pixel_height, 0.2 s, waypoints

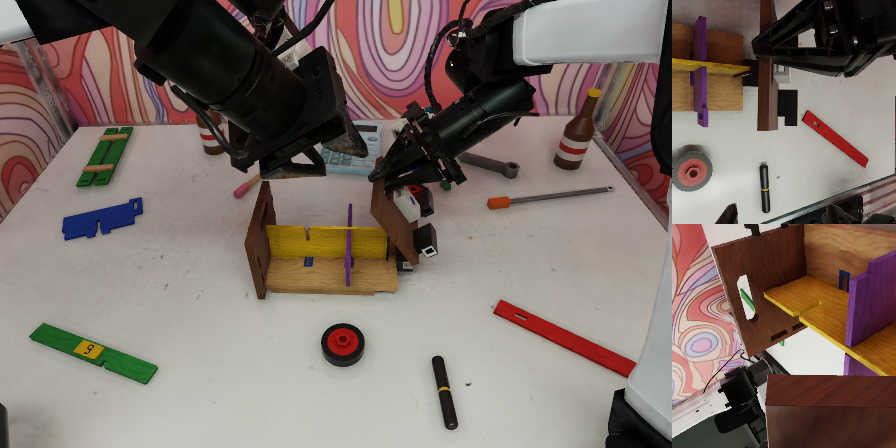R 48 337 448, -82 54 -17, 56 81 -16, 11. L -5 232 346, 52 77 37, 84 -54 -6, 41. Camera 495, -2 68 74, 100 3 0

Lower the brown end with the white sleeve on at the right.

R387167178503501506489 L341160256500499502501
